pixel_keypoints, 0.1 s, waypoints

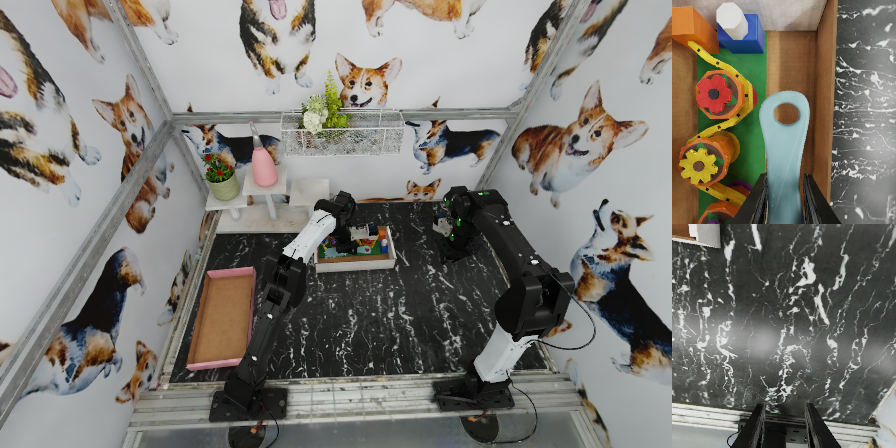R 336 109 829, -1 66 75, 97 -17 16, 28. L 62 90 982, 41 55 73, 8 78 -62, 24. Camera 895, 0 -65 -76

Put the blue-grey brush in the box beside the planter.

R626516500606556501617553499 L505526547518553549518547533
